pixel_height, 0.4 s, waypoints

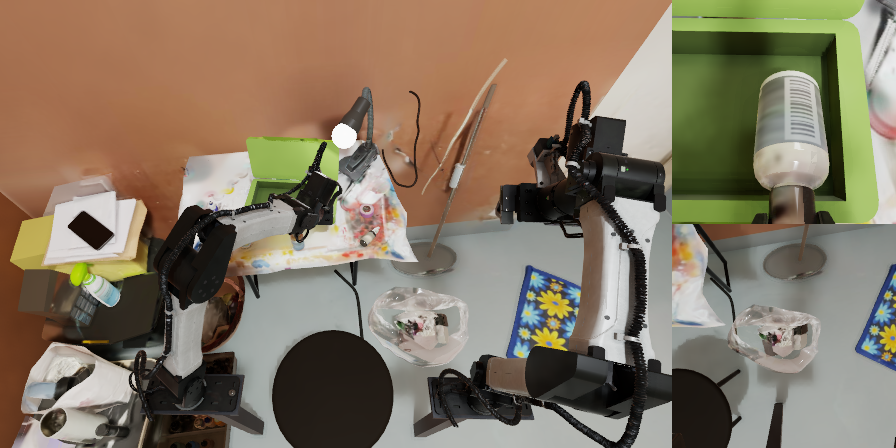R 351 543 405, 2 88 47, 100 1 -5, 94. L -65 780 597, 5 74 67, 100 -1 -6, 21. Camera 855, -1 82 57, 100 2 0

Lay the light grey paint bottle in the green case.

R525211312 L318202076511502500490
